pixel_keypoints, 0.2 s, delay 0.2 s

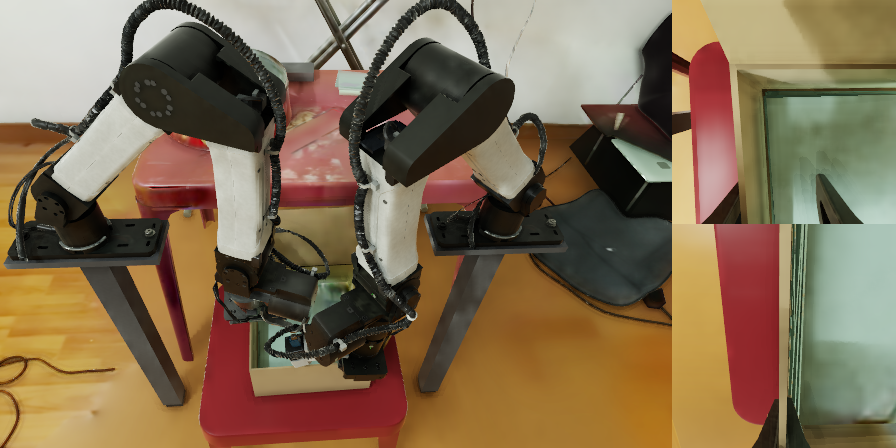R 23 240 723, -18 69 70, -11 -72 69, 3. L -133 153 792, -3 37 93, 100 -6 5, 47. Camera 516, 4 -69 -72

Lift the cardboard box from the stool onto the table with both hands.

R530660500515724502513709498 L409601500437620503396623497
